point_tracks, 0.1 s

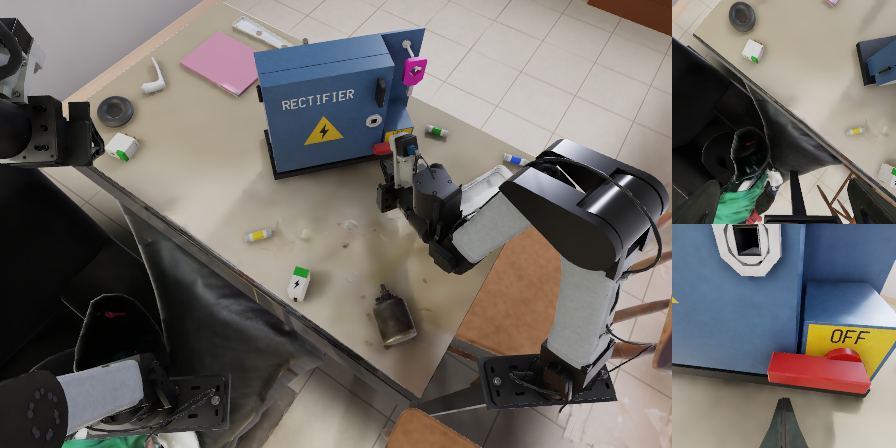R 95 -116 785, -38 -67 63, 92 -33 21, 0. L -333 -91 480, -7 0 100, 100 -6 7, 92. Camera 693, 2 -47 -88
0: (415.5, 204.2, 0.709)
1: (379.8, 166.4, 0.783)
2: (389.0, 163.3, 0.787)
10: (-26.0, 121.9, 0.361)
11: (106.0, 145.4, 0.484)
12: (8.1, 149.8, 0.476)

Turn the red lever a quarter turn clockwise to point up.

0: (411.7, 201.1, 0.717)
1: (377.2, 164.5, 0.793)
2: (386.3, 161.5, 0.797)
10: (-26.0, 121.8, 0.360)
11: (106.0, 145.3, 0.484)
12: (8.1, 149.7, 0.476)
